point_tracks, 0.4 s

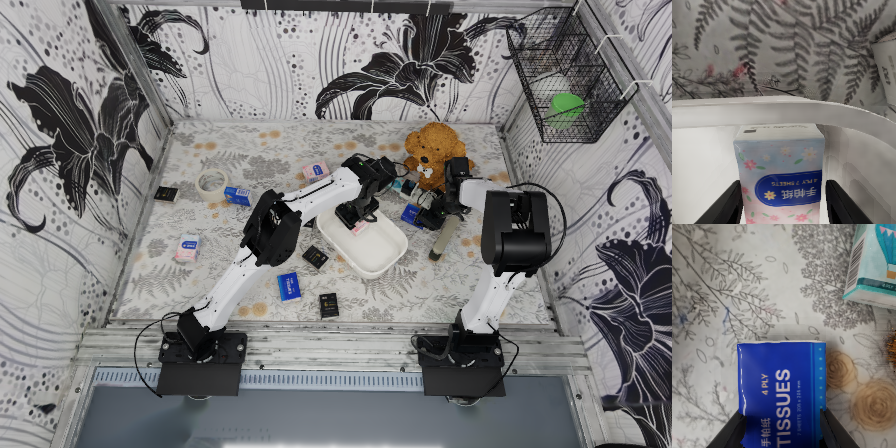R 244 -21 1076, -34 23 91, 53 -76 39, 44. L 54 -16 1056, -3 36 93, 77 -59 25, 56. Camera 940, 1 -50 -86
0: (445.8, 205.2, 0.967)
1: (415.6, 225.0, 1.064)
2: (425.2, 208.5, 1.089)
10: (358.7, 200.8, 0.944)
11: (365.1, 210.7, 1.065)
12: (345.0, 226.4, 1.046)

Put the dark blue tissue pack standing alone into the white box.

0: (447.0, 193.8, 0.905)
1: (415.7, 214.7, 1.004)
2: (425.0, 199.4, 1.025)
10: (346.1, 181.8, 0.882)
11: (354.2, 193.5, 1.004)
12: (333.5, 211.3, 0.984)
